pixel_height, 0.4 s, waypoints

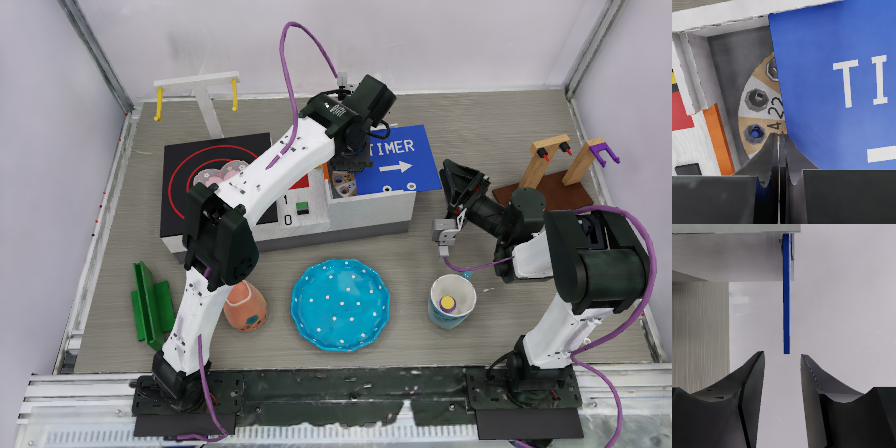R 193 786 583, -76 1 64, 1 -100 3, 25. L 3 779 601, 1 83 56, 100 1 -4, 0. Camera 938, -3 86 51, 100 3 0

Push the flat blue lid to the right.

R440169153500500499499 L350164160500500499500
